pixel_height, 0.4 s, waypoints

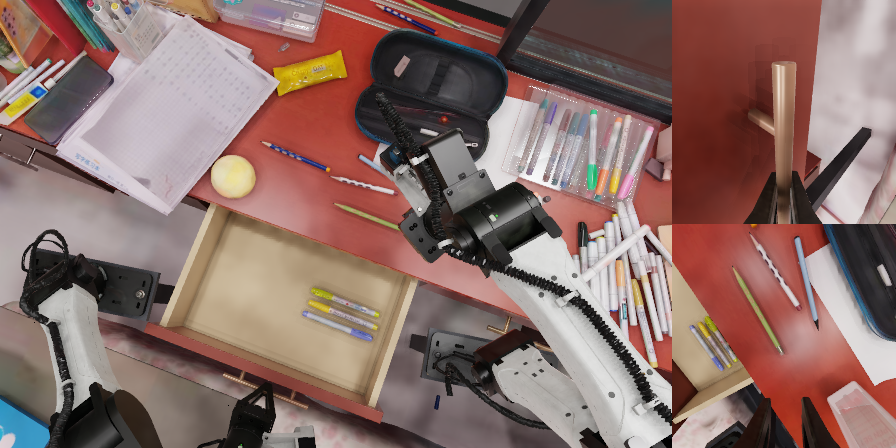R 126 730 137, -13 97 20, 76 -4 64, 22. L -123 959 -131, 24 71 67, -25 71 -66, 9. Camera 1027, 0 99 17, 100 0 0

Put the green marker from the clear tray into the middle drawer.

R519158316493551501499 L266391068500500500491
